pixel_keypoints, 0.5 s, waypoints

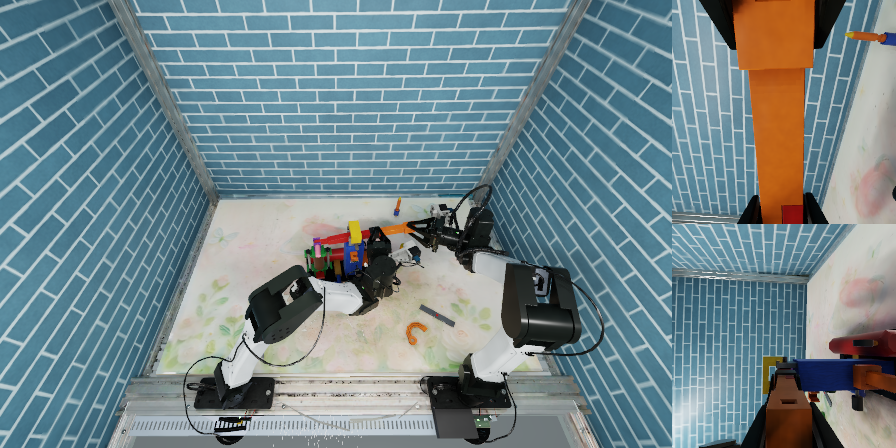R 224 12 825, -91 -24 34, 13 62 77, 24. L 126 28 827, 4 -78 62, 13 62 77, 28. Camera 861, -1 -64 -77

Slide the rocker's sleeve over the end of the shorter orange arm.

R616521500575503511573509489 L548565501545519497545507506
